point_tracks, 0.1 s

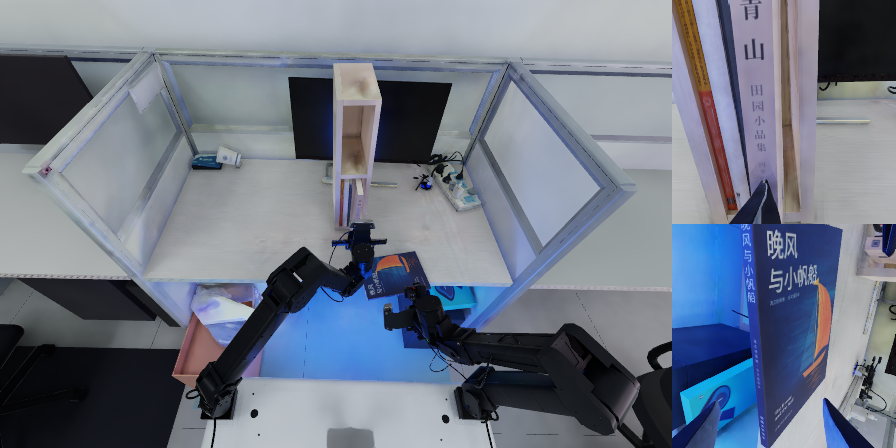R 213 221 880, -18 -23 96, -11 -96 -25, 62. L 70 0 982, -4 -77 63, 100 -3 3, 0. Camera 863, 2 -64 -77
0: (427.0, 320.4, 0.765)
1: (408.6, 310.9, 0.890)
2: (407.3, 285.8, 0.869)
10: (360.5, 254.3, 0.906)
11: (360.1, 223.8, 0.983)
12: (354.1, 224.0, 0.982)

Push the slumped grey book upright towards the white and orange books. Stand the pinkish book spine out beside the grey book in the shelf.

0: (427.0, 320.5, 0.765)
1: (408.6, 310.8, 0.890)
2: (407.4, 286.0, 0.870)
10: (358.9, 247.5, 0.922)
11: (358.5, 218.0, 0.998)
12: (352.6, 218.2, 0.997)
